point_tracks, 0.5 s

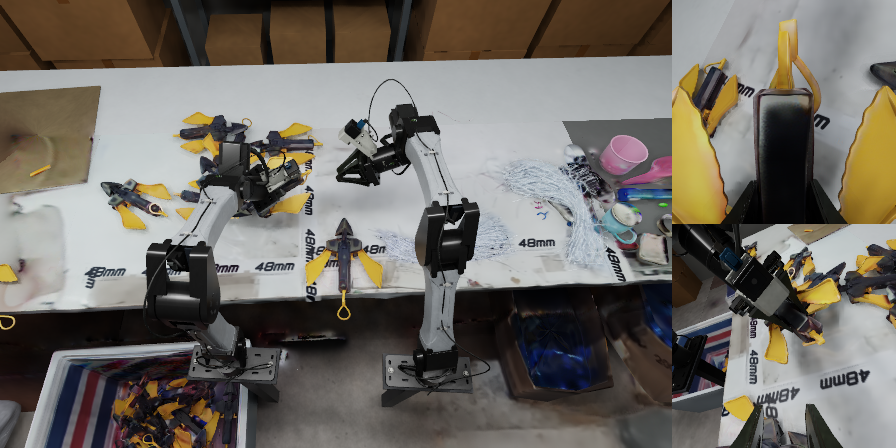R 13 -121 925, -90 27 35, 9 -67 73, 30. L -148 -92 994, 42 -8 90, 45 88 -13, 35. Camera 969, 1 -49 -87
0: (388.6, 157.5, 0.882)
1: (340.5, 179.9, 0.906)
2: (342.2, 167.9, 0.943)
10: (249.9, 188.5, 0.885)
11: (283.5, 197.8, 0.990)
12: (274.3, 179.3, 0.997)

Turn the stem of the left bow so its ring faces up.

0: (380.0, 155.6, 0.880)
1: (331.8, 178.3, 0.900)
2: (333.3, 166.6, 0.937)
10: (244.9, 191.2, 0.868)
11: (281.1, 193.5, 0.968)
12: (278.9, 185.9, 0.969)
